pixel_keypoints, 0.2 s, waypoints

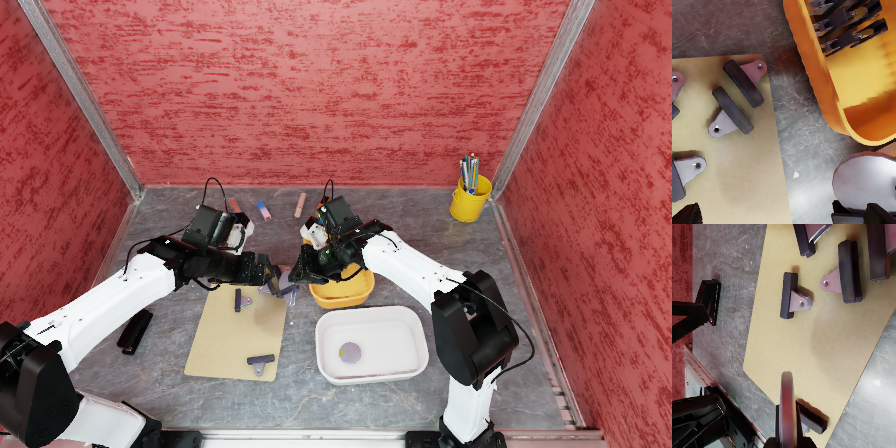R -89 117 837, -72 43 55, 69 29 67, 7. L -179 107 840, 39 23 89, 92 -3 -39, 78. Camera 888, 0 -63 -77

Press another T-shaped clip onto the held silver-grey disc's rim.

R494538531454584511460588503 L399522649421582618395544619
